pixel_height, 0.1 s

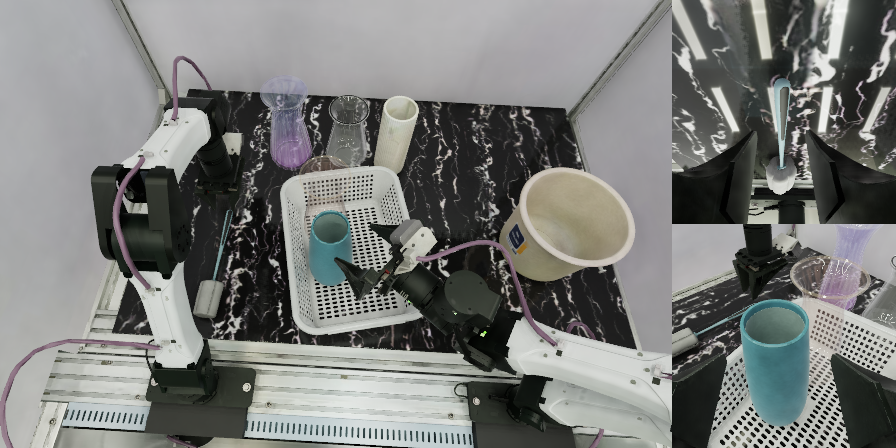R 44 579 254, -73 -1 68, 68 0 73, 85. L -240 736 423, 0 100 0, 100 0 -6, 38. Camera 810, 1 89 45, 100 -2 0

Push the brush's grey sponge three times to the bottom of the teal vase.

R347240224500500499501 L227214029499504500501
